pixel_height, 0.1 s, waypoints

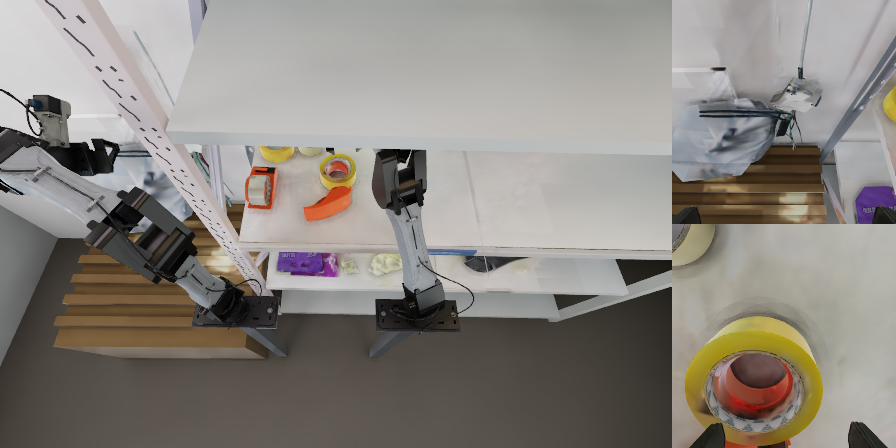R 38 732 621, 4 99 14, 99 -6 14, 67. L -510 547 461, 2 57 82, 100 -2 -1, 92. Camera 851, 1 89 46, 100 -1 0

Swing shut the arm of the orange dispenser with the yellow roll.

R348158099489504501500 L093148304
